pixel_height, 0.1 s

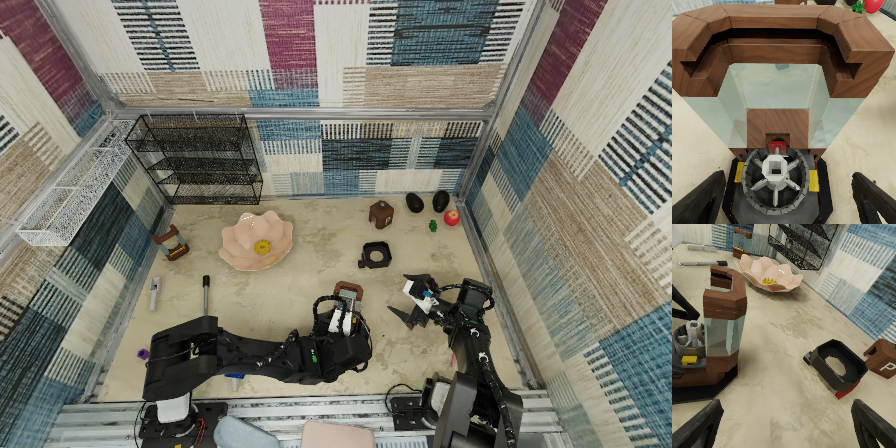R 163 759 392, -77 27 58, 51 -28 81, 92. L 18 812 342, 25 50 83, 96 -1 -29, 90. Camera 893, -1 77 64, 100 1 0

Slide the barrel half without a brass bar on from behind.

R400293134500500500499 L343319086500498500501
